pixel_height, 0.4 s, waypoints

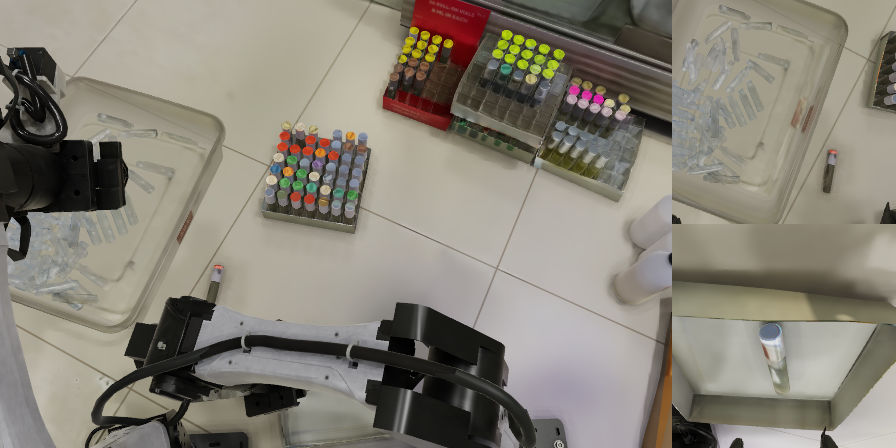R -47 760 116, 38 92 8, -20 0 98, 33. L -273 534 285, -1 87 49, 100 -1 3, 92. Camera 845, 0 92 39, 100 0 0

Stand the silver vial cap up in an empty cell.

R304387018500495500499
